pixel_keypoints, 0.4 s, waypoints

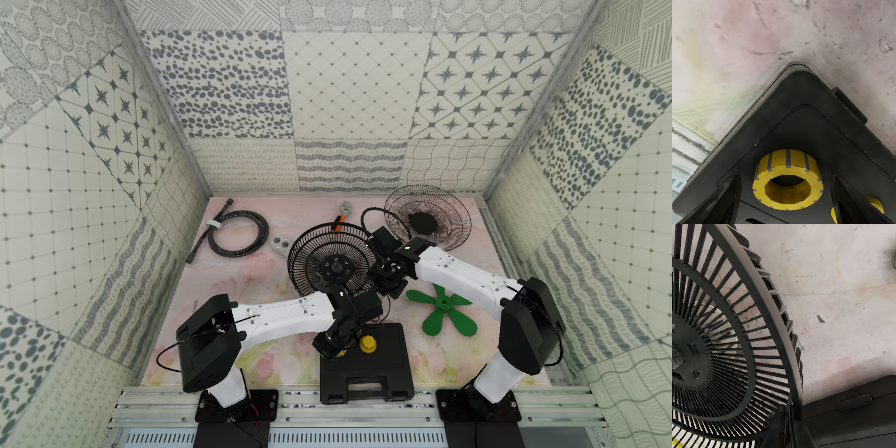R 117 185 839, -21 49 85, 76 62 -17, 4. L 4 320 767, 0 63 77, 71 -54 45, 66. Camera 875, 1 -63 -78

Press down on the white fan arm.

R555574500538593499542598501 L492632455502646455485673468
